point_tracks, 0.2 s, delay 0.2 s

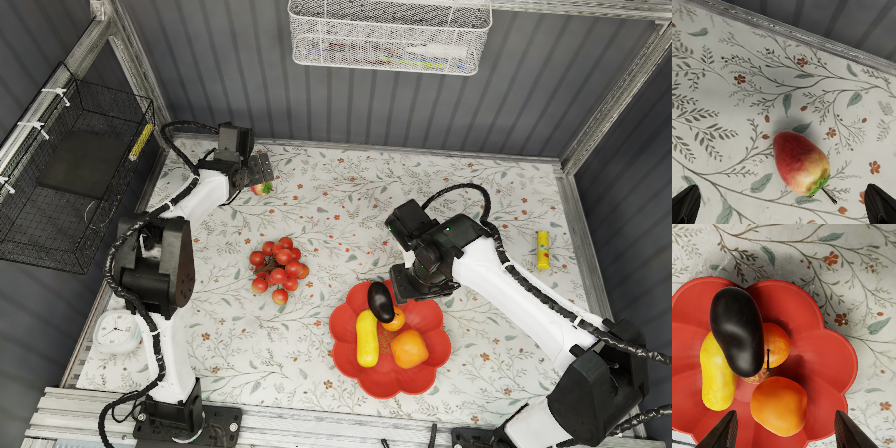R 150 134 809, -5 44 90, 98 -14 12, 58. L -224 -127 1014, -7 -16 98, 97 -25 3, 96. Camera 905, 1 -54 -84
0: (427.8, 271.5, 0.702)
1: (393.5, 295.5, 0.805)
2: (431.7, 288.9, 0.814)
10: (236.4, 174.5, 0.896)
11: (267.5, 166.6, 1.016)
12: (221.6, 178.2, 1.013)

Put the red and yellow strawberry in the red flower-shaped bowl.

0: (516.0, 312.4, 0.650)
1: (463.0, 315.8, 0.763)
2: (499.8, 299.2, 0.774)
10: (245.3, 159.5, 0.921)
11: (279.4, 171.2, 1.040)
12: (235.7, 186.9, 1.034)
